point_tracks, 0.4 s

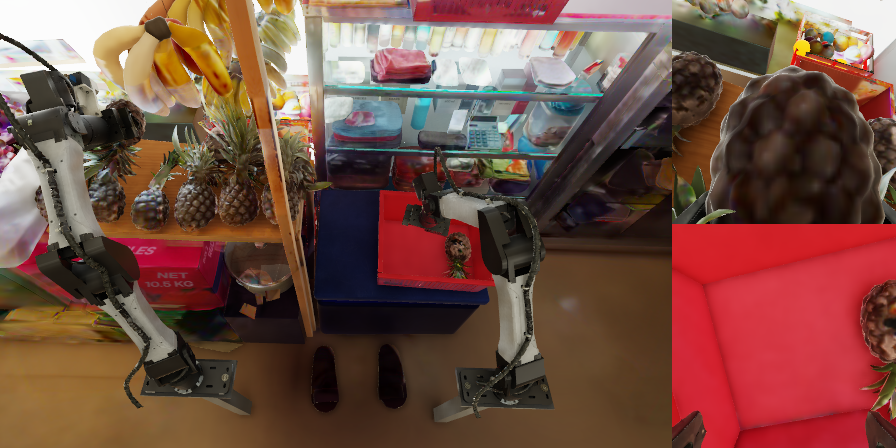R 274 4 1141, 6 23 97, 96 27 -12, 93. L -494 -216 830, -1 -27 96, 96 -26 -7, 84. Camera 1555, 0 -55 -84
0: (430.5, 215.6, 1.024)
1: (405.5, 220.4, 1.148)
2: (440.9, 230.1, 1.134)
10: (85.5, 130.5, 0.715)
11: (141.2, 123.0, 0.827)
12: (99.1, 135.7, 0.834)

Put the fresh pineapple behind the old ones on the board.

0: (440.4, 218.3, 1.068)
1: (423.1, 232.7, 1.191)
2: (459.4, 235.5, 1.155)
10: (101.3, 122.2, 0.762)
11: (141.1, 121.6, 0.880)
12: (114.2, 125.2, 0.876)
